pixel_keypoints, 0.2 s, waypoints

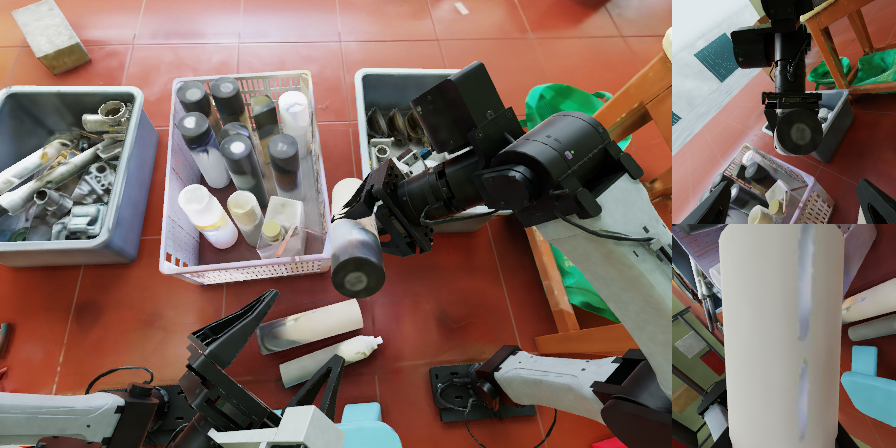R 20 7 439, -75 33 58, 61 68 40, 46. L -32 103 309, 58 -68 46, 61 73 32, 93. Camera 717, 4 -39 -92

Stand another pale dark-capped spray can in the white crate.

R599452487509498504519515465 L401845563519705564444600531
